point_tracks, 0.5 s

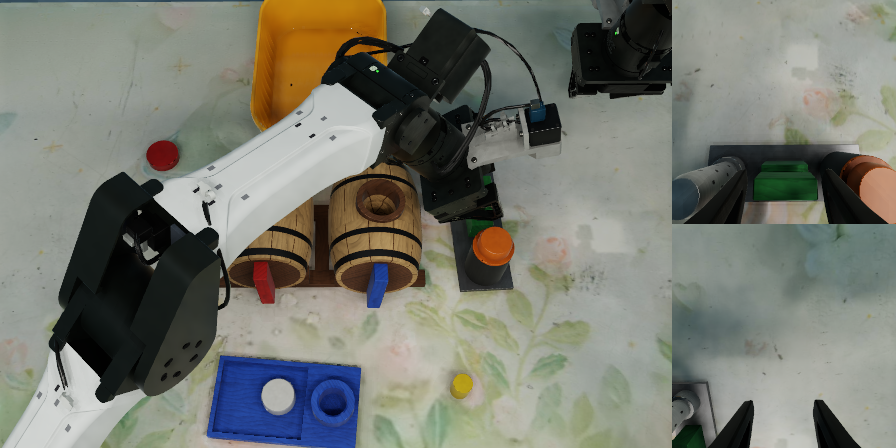R 295 -154 794, -3 25 97, 100 -1 3, 44. L 166 -37 758, 64 33 70, 5 88 -47, 55. Camera 730, 0 -46 -89
0: (643.2, 35.5, 0.678)
1: (567.5, 89.2, 0.793)
2: (622.6, 89.0, 0.795)
10: (428.5, 144.1, 0.674)
11: (493.8, 220.4, 0.740)
12: (483.5, 160.5, 0.775)

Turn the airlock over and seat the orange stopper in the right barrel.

0: (643.1, 35.4, 0.678)
1: (567.4, 89.2, 0.793)
2: (622.4, 89.0, 0.796)
10: (429.1, 143.1, 0.676)
11: (493.4, 220.5, 0.742)
12: (482.9, 160.2, 0.778)
